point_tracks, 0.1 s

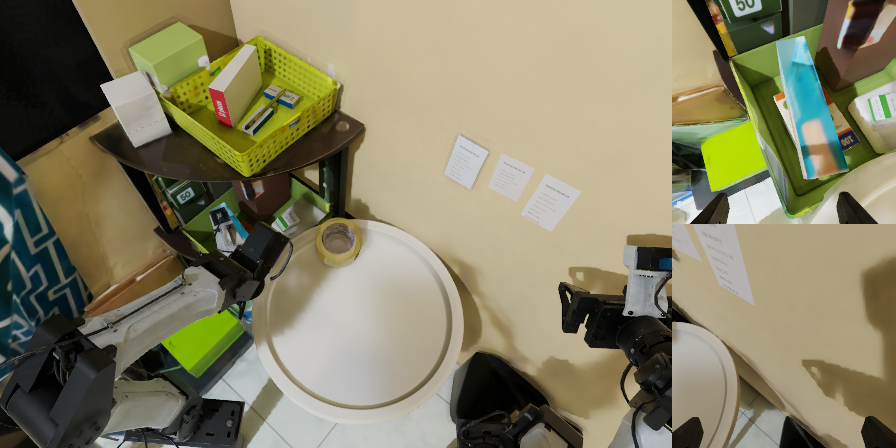R 388 100 614, 3 -41 91, 100 5 -1, 94. L -210 67 851, -35 -16 92, 90 -34 28, 66. Camera 960, 1 -53 -84
0: (651.2, 346.3, 0.504)
1: (558.7, 289.4, 0.614)
2: (636.1, 293.4, 0.613)
10: (241.9, 272.0, 0.740)
11: (254.0, 248.8, 0.863)
12: (213.6, 263.9, 0.839)

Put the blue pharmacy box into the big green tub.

0: (651.2, 346.3, 0.504)
1: (558.6, 289.4, 0.614)
2: (636.1, 293.4, 0.613)
10: (221.7, 293.8, 0.676)
11: (248.4, 274.7, 0.802)
12: (202.6, 282.5, 0.785)
